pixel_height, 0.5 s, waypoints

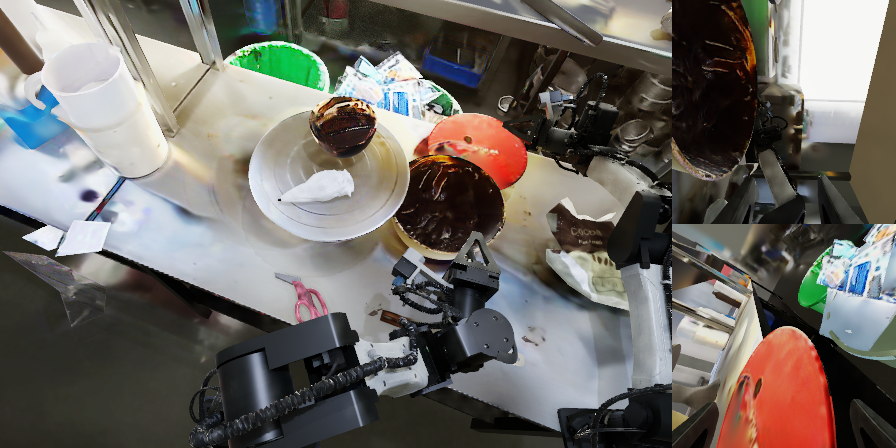R 440 723 648, -86 20 47, 41 82 40, 94. L 228 557 254, 28 5 96, 0 -100 5, 43. Camera 745, 1 89 46, 100 -1 0

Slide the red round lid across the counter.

R509128029502500500501 L471246188500500500499
